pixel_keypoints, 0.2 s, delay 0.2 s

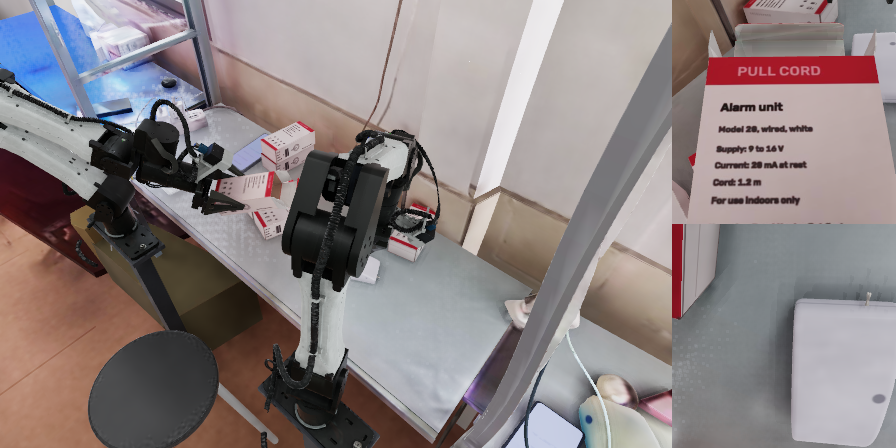R 68 30 876, -13 58 81, -26 77 -59, 59. L -199 -66 897, 92 25 31, -5 84 -53, 65. Camera 750, 0 -69 -73

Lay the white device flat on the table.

R544472493534509491525556479 L348428500402476502409431498
